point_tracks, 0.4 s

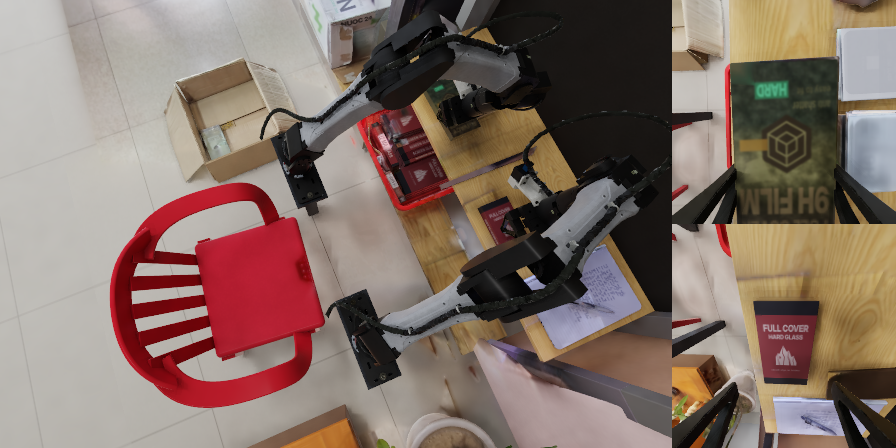R 432 -6 717, -4 22 98, 93 -36 12, 93. L 313 -300 821, -13 -19 97, 92 -38 5, 81. Camera 1232, 0 -20 -98
0: (561.7, 207.8, 0.600)
1: (501.7, 230.4, 0.711)
2: (543.2, 212.9, 0.724)
10: (480.8, 101.9, 0.704)
11: (471.4, 103.9, 0.823)
12: (436.8, 117.6, 0.818)

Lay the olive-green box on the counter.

0: (561.8, 207.7, 0.600)
1: (501.7, 230.4, 0.710)
2: (543.4, 212.8, 0.724)
10: (475.5, 107.2, 0.730)
11: (465.3, 108.8, 0.850)
12: (433.2, 121.1, 0.842)
